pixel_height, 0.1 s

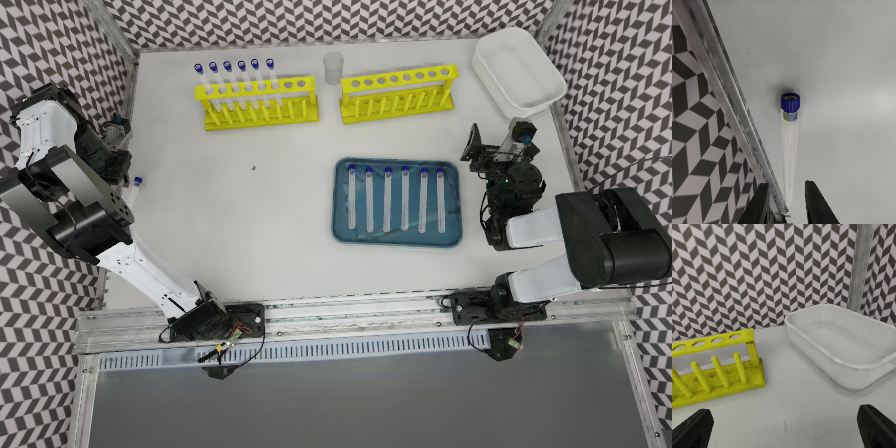R 348 696 427, 8 10 99, 99 7 -8, 92. L -491 761 338, -9 99 -9, 99 7 -15, 25. Camera 836, 0 95 30, 100 0 0

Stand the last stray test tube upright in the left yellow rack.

R496132139 L122183064498500499517
